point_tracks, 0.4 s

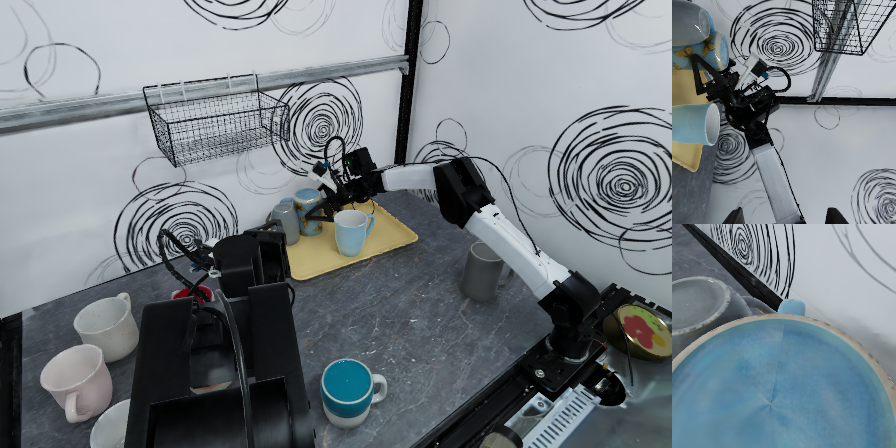R -72 -46 1081, -91 35 21, 0 -51 86, 94. L -103 20 659, 12 -55 83, -3 -84 -55, 41. Camera 615, 0 -84 -54
0: (349.6, 192.7, 1.056)
1: (309.4, 217.9, 1.032)
2: (311.9, 199.0, 1.130)
10: (256.4, 281.9, 0.560)
11: (274.7, 220.6, 0.643)
12: (278.6, 249.2, 0.676)

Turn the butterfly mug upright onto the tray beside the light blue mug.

0: (349.1, 189.4, 1.051)
1: (309.0, 209.7, 1.047)
2: (310.2, 198.8, 1.101)
10: (256.4, 281.9, 0.560)
11: (274.7, 220.8, 0.643)
12: (278.6, 249.0, 0.676)
